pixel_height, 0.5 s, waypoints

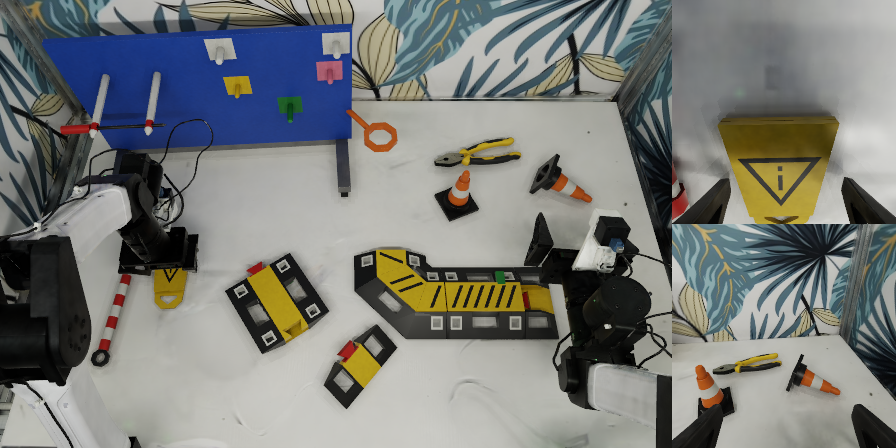R 342 701 374, 8 8 99, 100 2 -8, 91. L -314 840 369, 2 100 -1, 100 -2 4, 79. Camera 861, -2 88 48, 100 2 0

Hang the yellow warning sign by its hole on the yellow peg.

R572224160 L169264025501500502501
